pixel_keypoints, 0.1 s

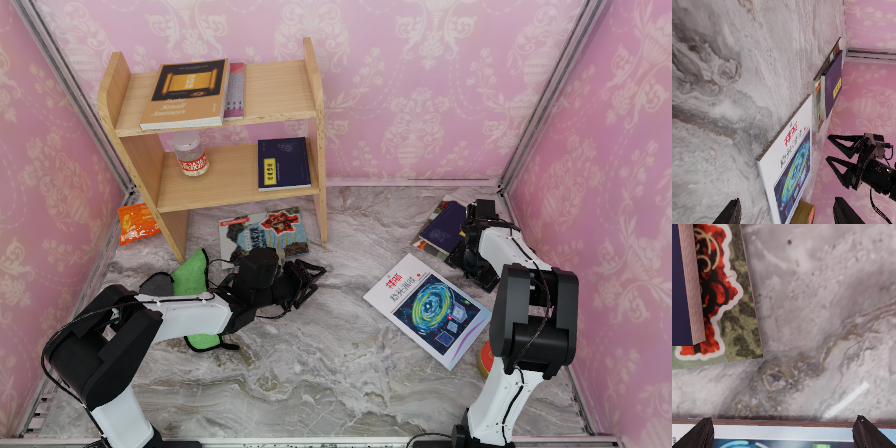R 331 126 961, 18 43 88, 72 55 -42, 74. L -44 128 908, 72 -9 69, 39 -77 -50, 53. Camera 877, 0 -63 -78

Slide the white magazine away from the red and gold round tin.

R641556507617566507652604501 L439598500488564498475600502
